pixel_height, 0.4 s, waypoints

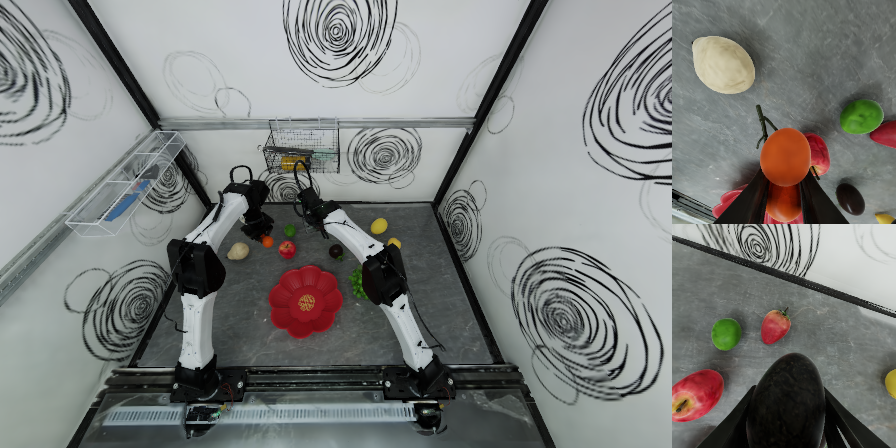R -74 666 567, -13 80 58, 94 -9 32, 60. L -277 681 503, -1 100 6, 62 -4 79, 26. Camera 799, 0 77 64, 100 0 0

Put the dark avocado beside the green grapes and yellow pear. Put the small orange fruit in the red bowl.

R317223131500500500459 L263237124501500500474
